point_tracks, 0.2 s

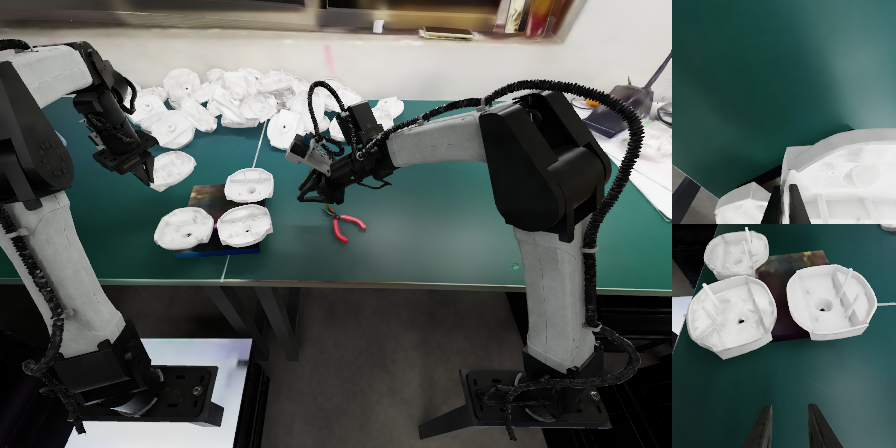R -71 -68 659, -81 33 48, 6 -77 64, 25. L -412 -96 660, 1 64 77, 52 -66 54, 5. Camera 563, 0 -62 -79
0: (349.4, 169.8, 0.601)
1: (302.0, 200.2, 0.645)
2: (304.7, 185.7, 0.673)
10: (115.7, 132.3, 0.568)
11: (152.0, 176.8, 0.667)
12: (142.1, 183.6, 0.654)

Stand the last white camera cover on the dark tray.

0: (349.4, 169.9, 0.601)
1: (302.0, 200.5, 0.644)
2: (304.8, 185.5, 0.674)
10: (130.7, 135.2, 0.571)
11: (164.9, 179.5, 0.669)
12: (156.7, 184.6, 0.660)
